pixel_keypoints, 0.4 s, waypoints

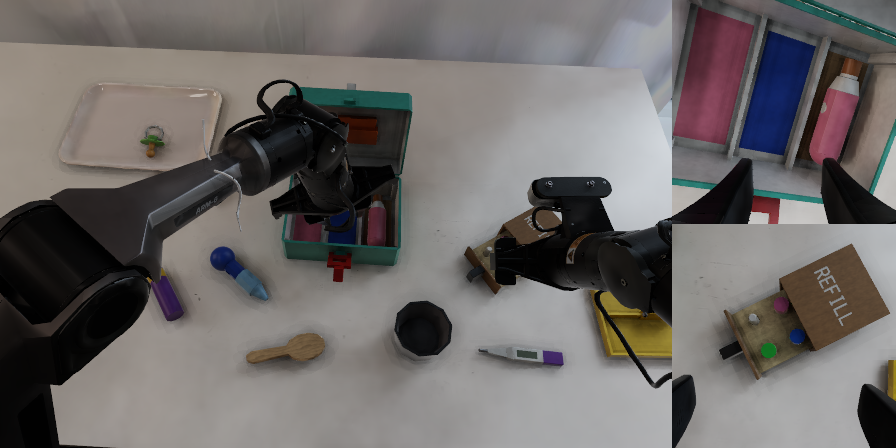R 261 47 629, 0 8 100, 100 1 0, 96. L 7 -17 697, 17 35 92, 96 -28 -7, 38. Camera 693, 1 -50 -87

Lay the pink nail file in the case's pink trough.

R749554500655554500748555500 L521418558560475535519480550
